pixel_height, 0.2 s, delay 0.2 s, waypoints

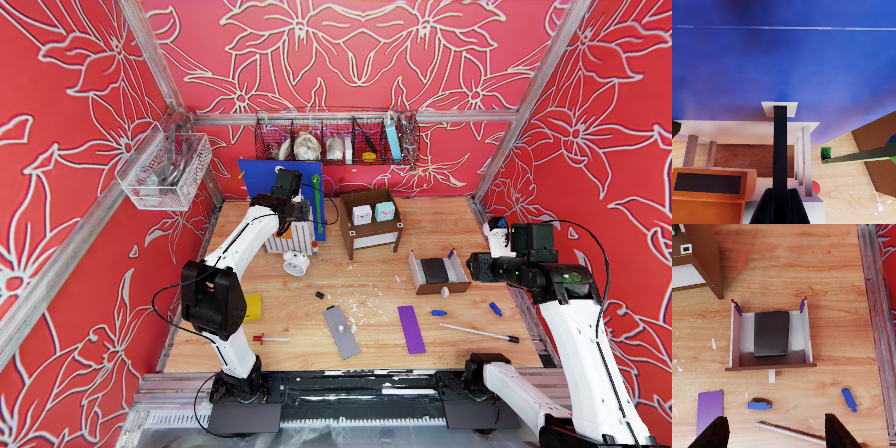R 368 594 384, -1 77 64, 100 0 1, 59. L -131 627 609, 4 74 67, 100 1 -7, 8. Camera 862, -1 75 66, 100 1 0

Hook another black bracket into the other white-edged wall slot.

R481264267500500500501 L298213224499501499492
